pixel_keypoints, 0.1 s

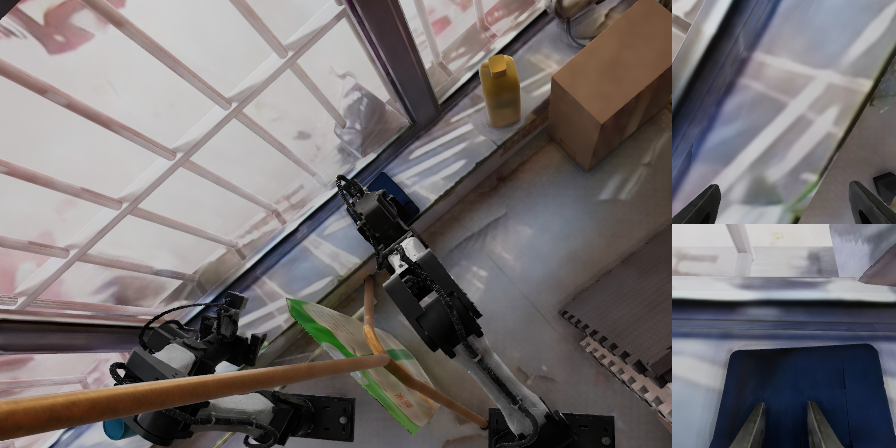R 80 -32 1468, -22 -34 91, 73 -68 -8, 30. L -197 227 1457, 40 -22 89, 89 31 -33, 90. Camera 1429, -28 -17 -95

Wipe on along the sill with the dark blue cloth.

R555510505531496506550470506 L390668499441655501401627499
